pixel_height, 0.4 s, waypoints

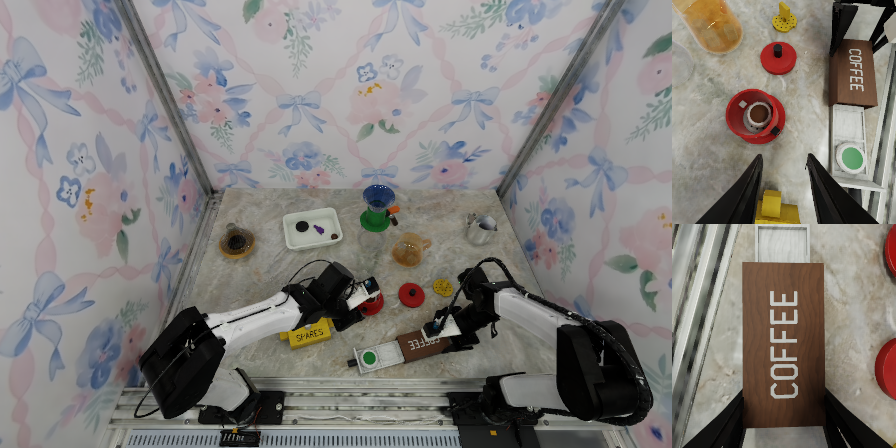R 295 855 284, -42 90 -11, -25 0 97, 66. L 62 788 337, 58 78 24, 38 1 -93, 46. Camera 879, 1 78 63, 100 -1 0

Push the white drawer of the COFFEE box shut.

R440338023500500500459 L347341087504510487492
